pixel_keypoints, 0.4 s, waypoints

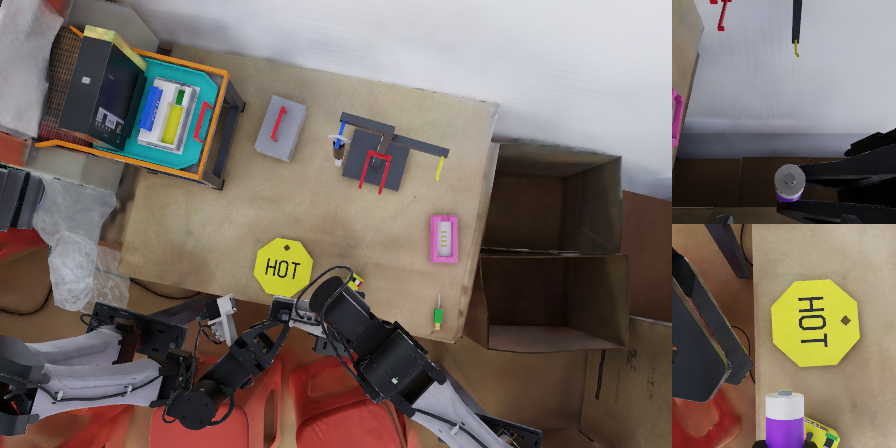R -35 144 764, -49 -6 87, 23 -97 6, 15. L -85 165 772, 73 -68 3, -1 -7 -100, 47. Camera 1010, 0 -6 -100

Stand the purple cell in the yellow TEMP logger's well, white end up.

R516654500478635501481618500 L412702499459629503462622496
